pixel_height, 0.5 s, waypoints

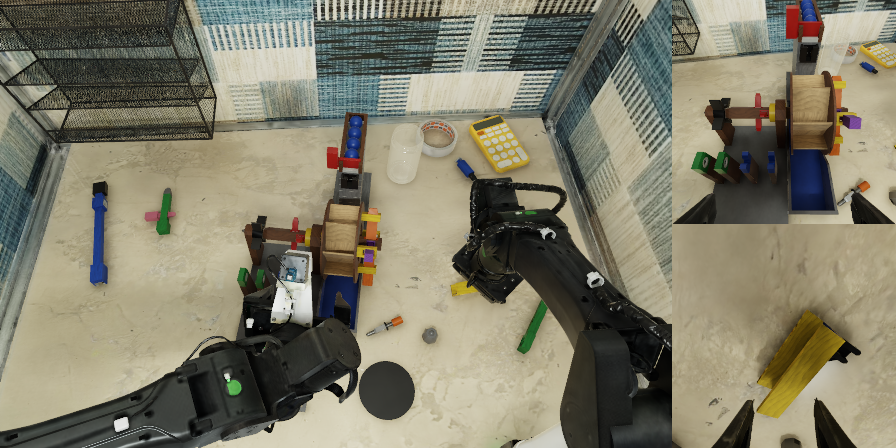R 242 762 311, 5 99 13, 67 7 -74, 43. L -52 623 230, 10 56 82, 99 0 -12, 94. Camera 827, -1 87 49, 100 1 0

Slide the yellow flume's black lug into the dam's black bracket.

R474278071515553519501 L304297204500500500501
